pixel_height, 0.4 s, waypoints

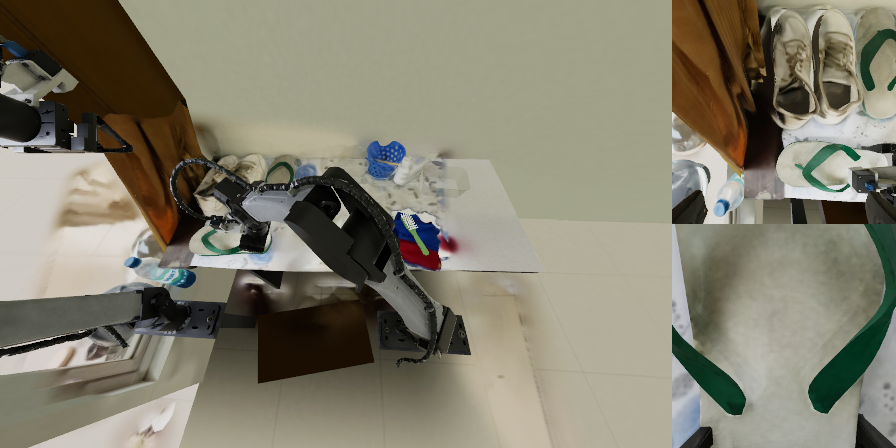R -267 536 248, -39 92 3, 4 -2 100, 77. L -458 230 304, 1 87 49, 100 0 -2, 93. Camera 553, -2 87 49, 100 3 0

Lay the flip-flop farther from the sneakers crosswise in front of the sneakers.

R257240013498499501459 L101147323
